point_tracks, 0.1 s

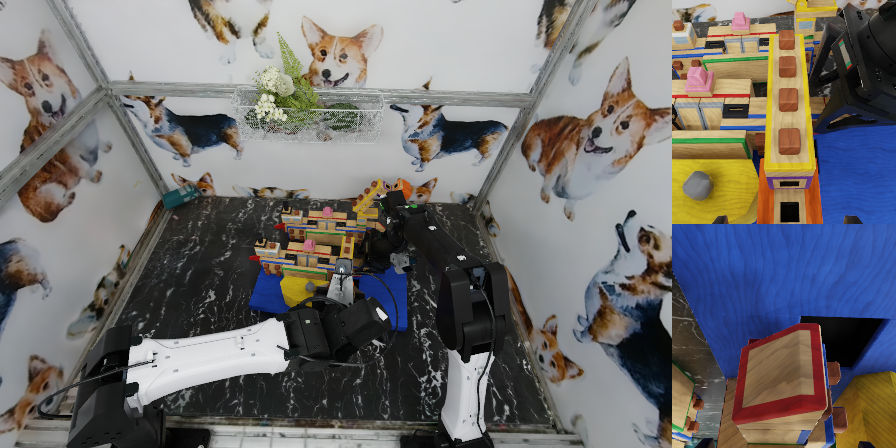R 69 105 830, -53 49 69, -12 77 -63, 63. L 11 143 654, 10 -32 94, 99 11 -7, 51. Camera 803, 2 -65 -76
0: (389.0, 242.7, 0.746)
1: (361.8, 249.7, 0.856)
2: (359.8, 274.9, 0.804)
10: (335.5, 324.2, 0.541)
11: (357.4, 291.4, 0.652)
12: (325.3, 287.2, 0.657)

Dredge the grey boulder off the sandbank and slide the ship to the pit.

0: (385.9, 248.1, 0.766)
1: (360.1, 255.4, 0.875)
2: (358.1, 280.3, 0.821)
10: (335.6, 324.3, 0.541)
11: (357.5, 291.4, 0.652)
12: (325.1, 287.1, 0.657)
